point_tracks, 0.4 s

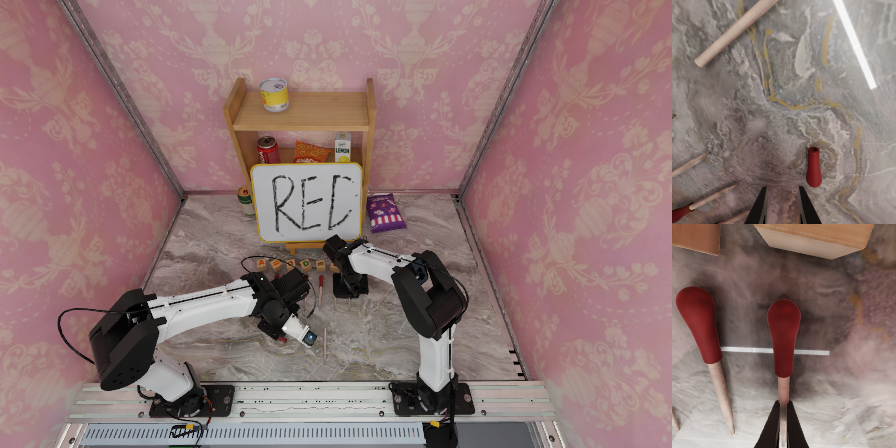R 41 225 918, -1 61 79, 100 -1 2, 5. L -140 289 824, 10 59 80, -54 71 -46, 22. Camera 874, -1 -63 -78
0: (351.0, 277.9, 0.823)
1: (345.2, 295.9, 0.918)
2: (353.1, 295.8, 0.918)
10: (275.3, 311.7, 0.728)
11: (281.8, 333.2, 0.814)
12: (291.0, 320.2, 0.833)

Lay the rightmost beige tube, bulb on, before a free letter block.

0: (352.0, 279.0, 0.826)
1: (347.8, 296.4, 0.922)
2: (354.3, 296.3, 0.921)
10: (274.4, 315.8, 0.734)
11: (276.5, 339.4, 0.815)
12: (285.1, 326.1, 0.839)
